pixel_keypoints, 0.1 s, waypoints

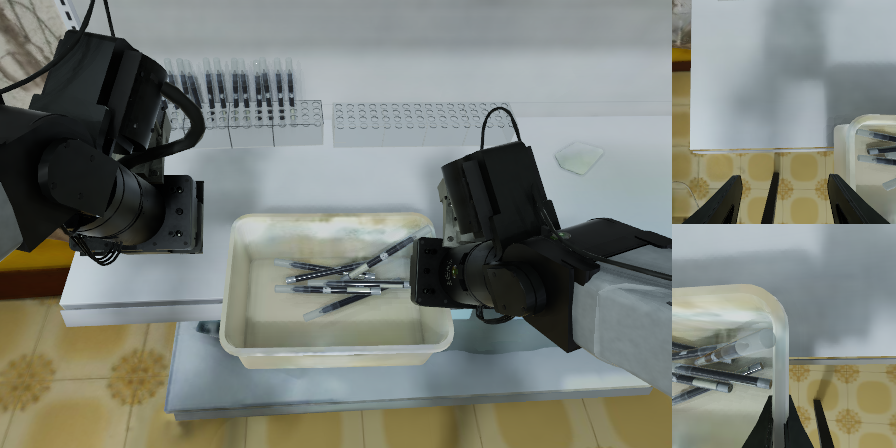R 112 58 546, -17 11 98, 98 9 16, 7. L -180 3 492, -5 15 99, 100 -2 6, 62. Camera 561, 2 -59 -81

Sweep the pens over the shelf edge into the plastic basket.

R640518548583530537599531536 L283474501366503501291505501
